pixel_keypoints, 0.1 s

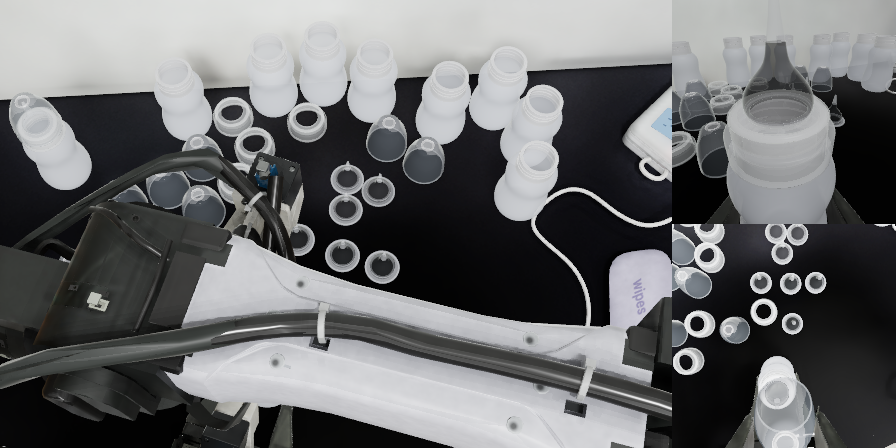R -58 70 572, 17 3 98, 94 29 -18, 34. L -67 144 703, 31 -84 44, 95 29 -11, 48. Camera 745, 0 -40 -92

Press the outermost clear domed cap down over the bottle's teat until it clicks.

R358679484384635486437660492 L378896500455750501398721499
